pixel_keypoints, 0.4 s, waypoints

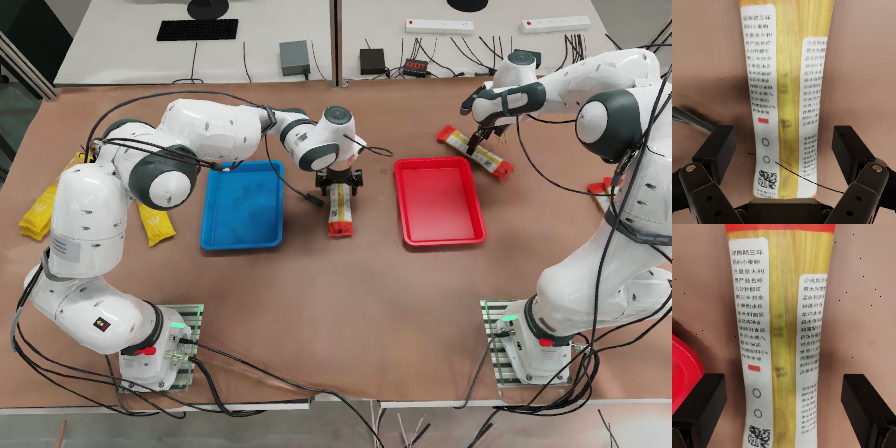R 501 -279 1269, 3 43 90, 69 -66 30, 82. L 11 -103 1195, 2 45 89, 100 -2 -1, 83. Camera 1073, -2 -44 -90

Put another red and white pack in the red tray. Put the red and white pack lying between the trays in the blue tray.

R652348501631398500648370503 L504423502520453502489454502
